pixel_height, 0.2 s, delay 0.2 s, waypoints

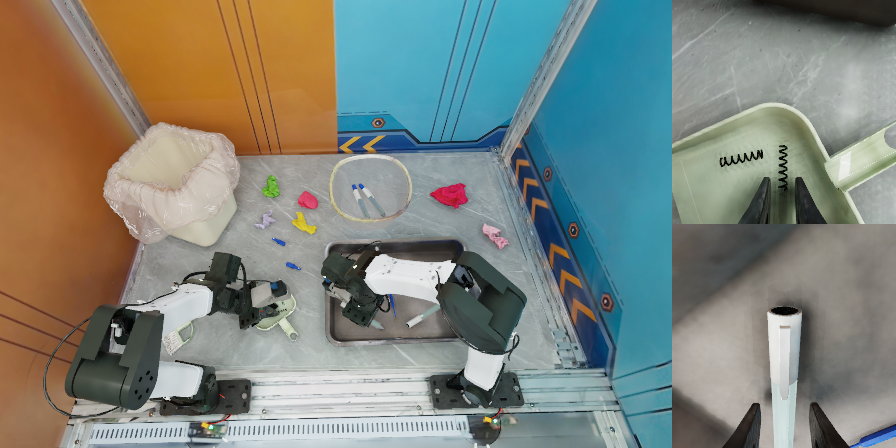R 50 889 303, 3 100 -1, 54 0 84, 33. L -183 892 318, 60 80 11, 23 -3 -97, 18. Camera 912, -2 84 55, 100 2 0

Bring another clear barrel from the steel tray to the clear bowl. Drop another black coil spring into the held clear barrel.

R363315017501501502499 L275310017502501500499
